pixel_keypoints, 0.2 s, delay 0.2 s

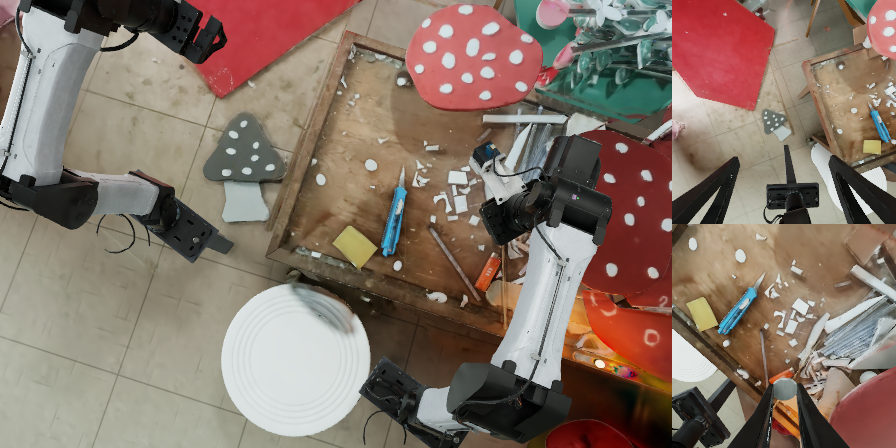R 265 -20 843, -13 -2 99, 88 -47 10, 25. L -211 -302 755, 28 -20 94, 79 60 -11, 94. Camera 1010, 0 -15 -99

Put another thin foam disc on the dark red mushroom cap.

R734496485680499486699486487 L310178500391235500332170500
